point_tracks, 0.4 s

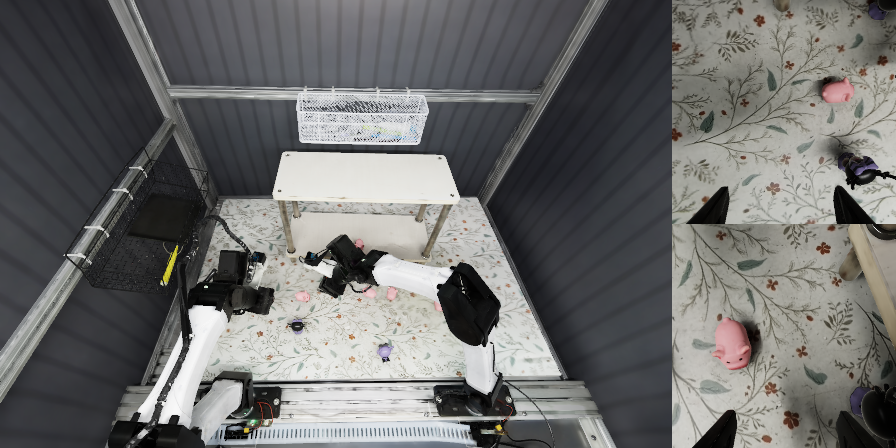R -38 178 906, -55 33 77, 32 -76 56, 64. L -210 203 792, 15 25 96, 97 16 -19, 66. Camera 885, 1 -64 -77
0: (345.9, 272.7, 0.814)
1: (319.3, 292.3, 0.882)
2: (328.4, 269.1, 0.929)
10: (239.9, 297.1, 0.677)
11: (274.6, 300.5, 0.784)
12: (246.0, 294.0, 0.800)

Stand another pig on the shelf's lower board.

0: (334.7, 276.4, 0.821)
1: (309.3, 300.5, 0.876)
2: (314.6, 276.3, 0.928)
10: (239.2, 296.8, 0.676)
11: (271.5, 300.5, 0.786)
12: (242.0, 294.6, 0.797)
